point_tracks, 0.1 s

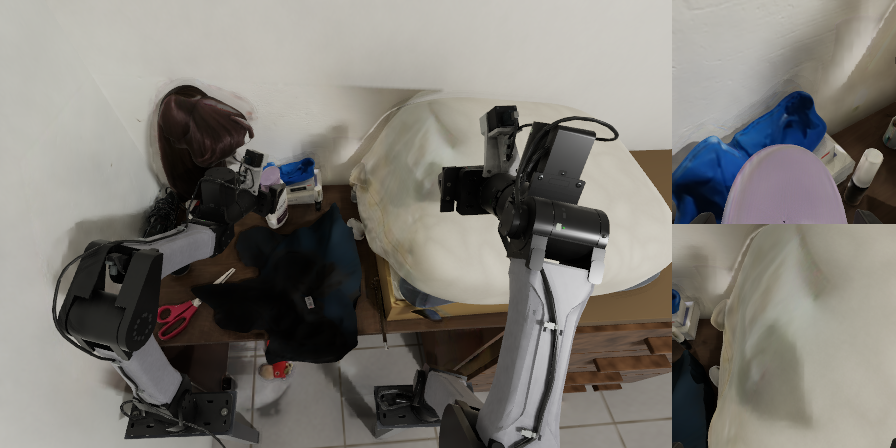R 219 -74 589, -7 -34 94, 100 -5 5, 92. L -160 -101 884, 43 -49 75, 88 40 -25, 65. Camera 849, 1 -55 -83
0: (509.2, 198.7, 0.476)
1: (437.1, 179.6, 0.586)
2: (504.7, 176.6, 0.592)
10: (238.7, 204.7, 0.794)
11: (284.9, 188.9, 0.874)
12: (255.6, 175.9, 0.895)

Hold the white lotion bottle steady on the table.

0: (471.0, 201.8, 0.514)
1: (401.5, 181.1, 0.611)
2: (462.5, 171.6, 0.629)
10: (224.5, 208.9, 0.735)
11: (274.4, 191.4, 0.818)
12: (242.7, 178.3, 0.837)
